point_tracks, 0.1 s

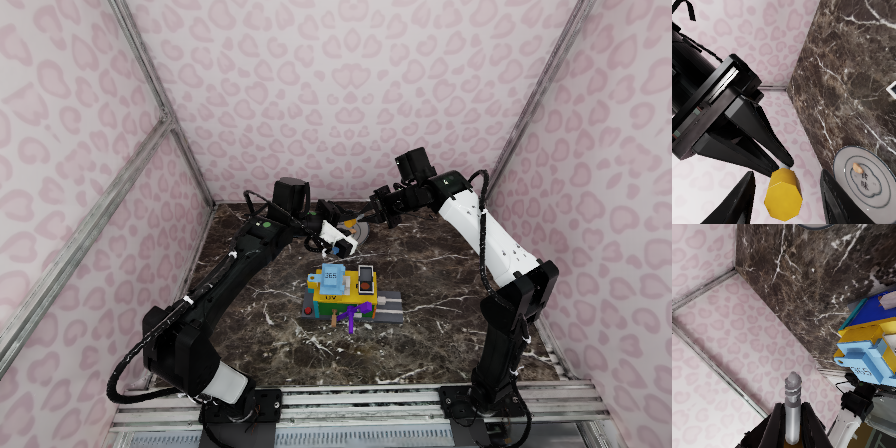R 66 -19 762, -76 28 59, 39 92 6, 10. L 34 -1 731, 84 0 54, -29 84 46, 49. Camera 874, 0 -66 -75
0: (402.0, 201.7, 0.691)
1: (359.1, 211.5, 0.761)
2: (363.5, 221.9, 0.763)
10: (306.7, 223.8, 0.666)
11: (345.2, 235.1, 0.746)
12: (353.8, 212.0, 0.715)

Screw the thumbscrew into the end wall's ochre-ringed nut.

0: (402.0, 201.7, 0.691)
1: (359.8, 213.2, 0.761)
2: (362.7, 220.2, 0.762)
10: (307.6, 223.1, 0.668)
11: (346.1, 233.7, 0.748)
12: (354.6, 210.3, 0.715)
